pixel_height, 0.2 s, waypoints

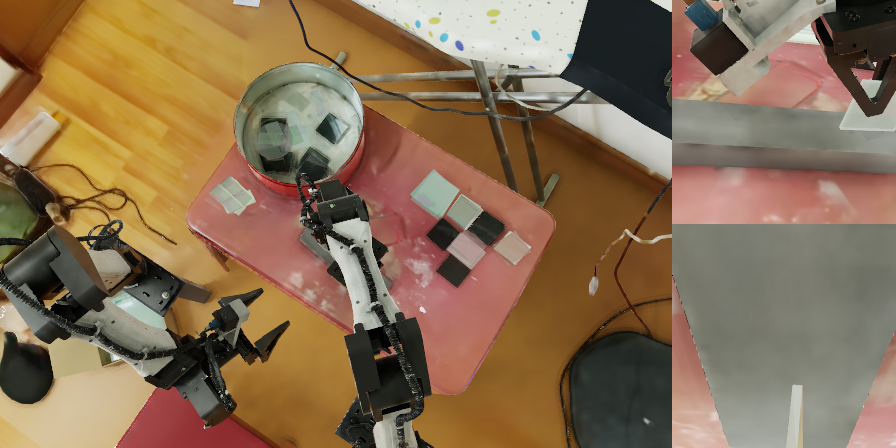R 61 980 113, 28 92 -26, 65 1 76, 7. L -120 940 49, 77 17 62, 64 -22 -73, 78. Camera 1038, 0 98 22, 100 0 0

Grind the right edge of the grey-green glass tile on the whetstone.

R368277058500500500497 L270310098500500500501
